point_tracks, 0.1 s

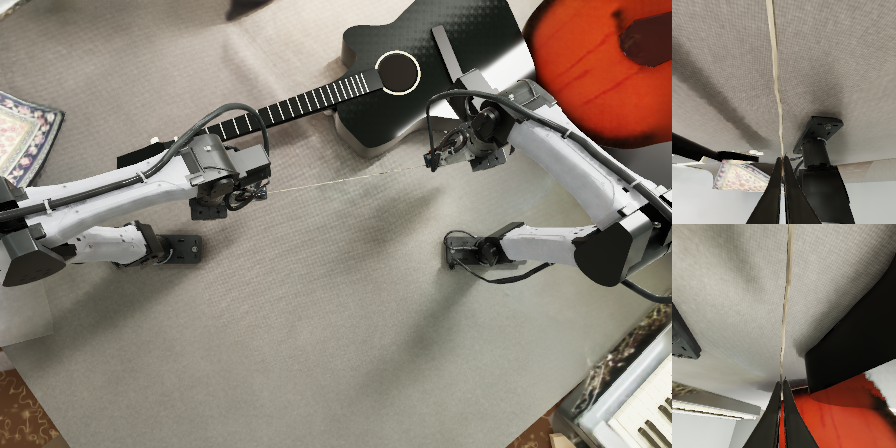R 316 -157 735, 28 3 96, -25 -96 10, 1. L -280 -49 703, -41 13 90, 12 99 -9, 1. Camera 825, 4 -8 -100
0: (485.8, 138.7, 0.620)
1: (478.9, 158.0, 0.734)
2: (476.2, 149.3, 0.736)
10: (208.2, 188.3, 0.594)
11: (205.4, 205.8, 0.702)
12: (204.6, 196.3, 0.704)

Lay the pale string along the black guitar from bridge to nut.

0: (496.0, 107.7, 0.591)
1: (482.7, 132.6, 0.707)
2: (480.0, 123.8, 0.709)
10: (190.3, 171.8, 0.559)
11: (197.7, 193.6, 0.671)
12: (195.6, 184.2, 0.673)
